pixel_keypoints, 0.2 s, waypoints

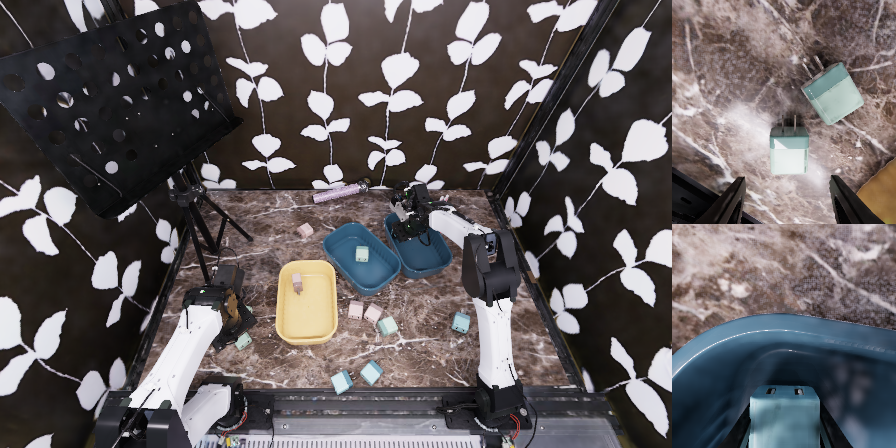R 219 34 1066, -22 28 93, 91 -30 30, 41. L -260 280 801, -12 53 84, 74 -51 43, 64. Camera 867, 1 -64 -77

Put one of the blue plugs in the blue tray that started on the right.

R578498511561512518566509506 L392642500415643502385679498
